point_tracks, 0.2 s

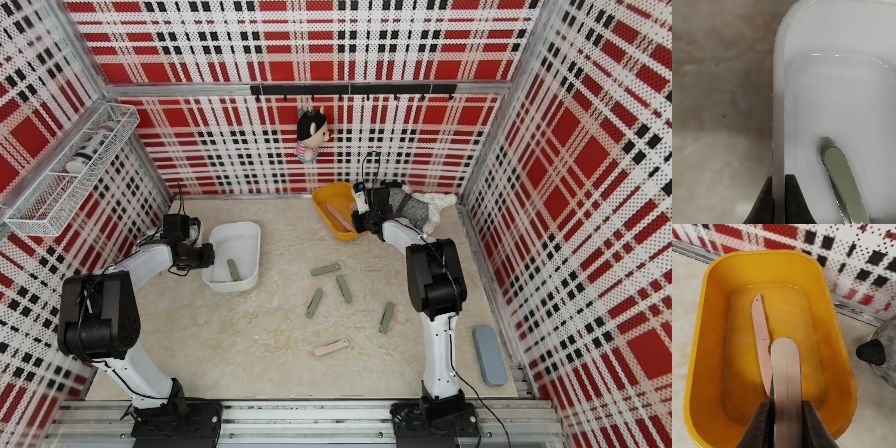R 79 -27 1053, -28 -12 95, 91 -34 23, 22. L -397 109 981, 6 19 98, 99 -16 -3, 5. Camera 902, 0 -64 -77
0: (374.0, 219.9, 0.939)
1: (354.2, 218.0, 1.049)
2: (365.3, 213.8, 1.058)
10: (187.7, 255.5, 0.863)
11: (211.7, 258.4, 0.980)
12: (203.9, 259.7, 0.981)

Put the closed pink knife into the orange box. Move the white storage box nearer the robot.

0: (371.3, 213.2, 0.965)
1: (347.7, 211.6, 1.064)
2: (354.2, 207.0, 1.074)
10: (181.1, 262.3, 0.836)
11: (207.2, 262.1, 0.953)
12: (200.9, 262.9, 0.955)
